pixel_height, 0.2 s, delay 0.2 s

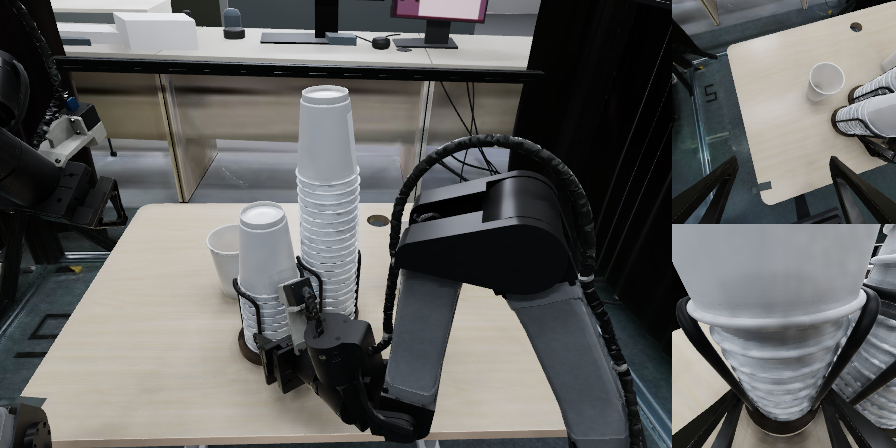R -72 501 484, -56 22 80, 82 3 57, 74. L -316 315 505, 16 80 58, 96 0 -27, 93. Camera 553, 1 54 84, 100 -2 0

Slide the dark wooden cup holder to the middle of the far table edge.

R283321054504461499494 L123225215519523494500
